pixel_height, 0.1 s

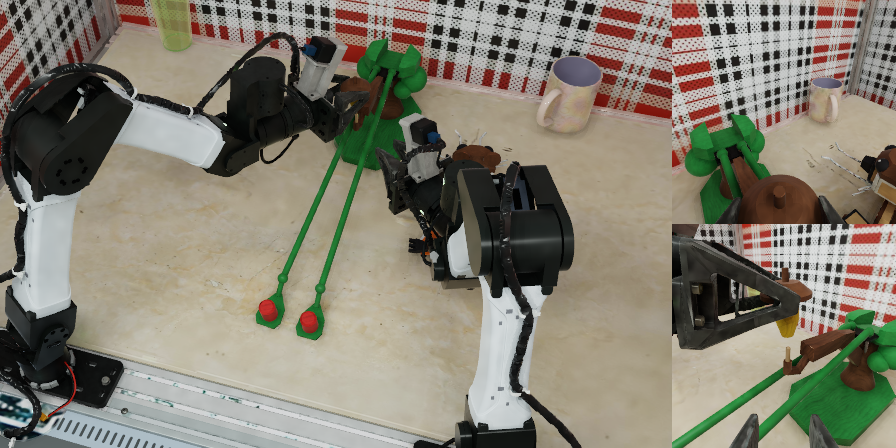R 85 807 814, -52 1 85, 85 0 52, 30. L 30 757 894, 78 12 62, 62 0 -78, 45. Camera 952, 0 77 64, 100 0 0

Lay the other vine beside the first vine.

R389151144500500500501 L354095184499500501455
